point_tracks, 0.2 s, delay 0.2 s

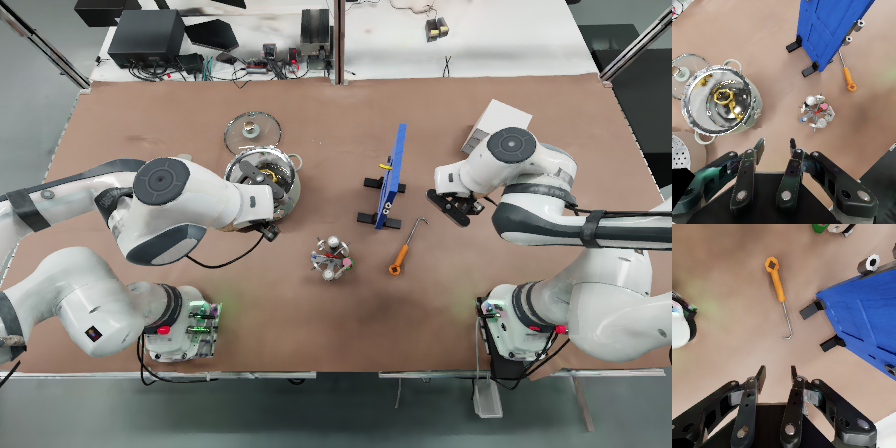R 335 -63 791, 11 21 97, -72 -66 22, 40. L -173 3 688, 16 16 97, 75 62 -23, 43. Camera 935, -1 -35 -94
0: (464.5, 188.8, 0.674)
1: (458.6, 209.2, 0.784)
2: (441.8, 196.0, 0.798)
10: (245.1, 216.2, 0.571)
11: (276.8, 232.8, 0.681)
12: (259.7, 217.5, 0.695)

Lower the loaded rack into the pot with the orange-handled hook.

0: (503.1, 149.0, 0.654)
1: (487.5, 181.3, 0.759)
2: (472.0, 166.2, 0.776)
10: (245.0, 216.2, 0.571)
11: (276.8, 232.9, 0.681)
12: (259.6, 217.5, 0.695)
